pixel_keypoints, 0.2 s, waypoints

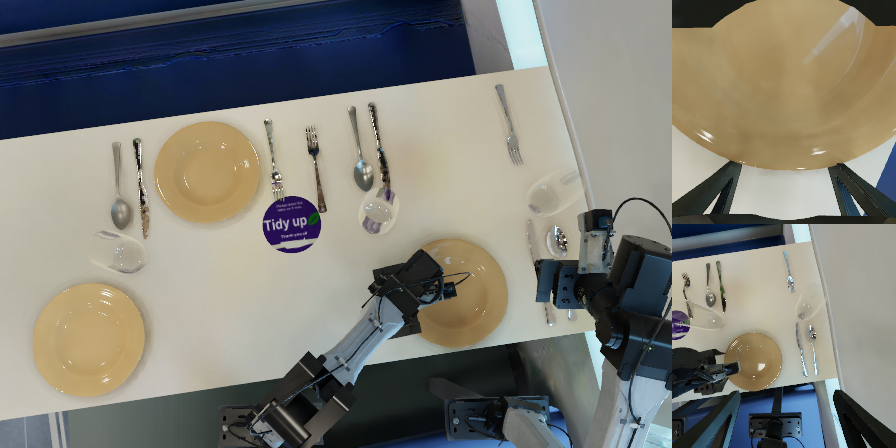R 368 67 894, 0 -29 96, 100 0 0, 92. L 128 160 1166, 15 15 98, 20 96 -18, 92. Camera 1196, 0 -18 -98

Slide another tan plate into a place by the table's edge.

R765610500 L558612499568657499555573500
